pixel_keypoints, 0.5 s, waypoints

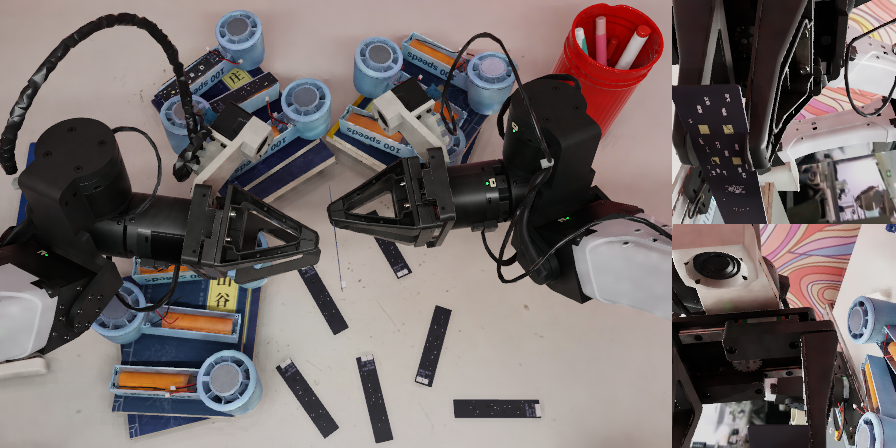R 6 -9 571, -99 14 -1, 3 26 96, 18. L -28 20 543, 99 13 -1, 2 -21 -98, 74. Camera 711, 1 -44 -90

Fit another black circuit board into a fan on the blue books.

R634450482500474493499481463 L346516510483527514484553505
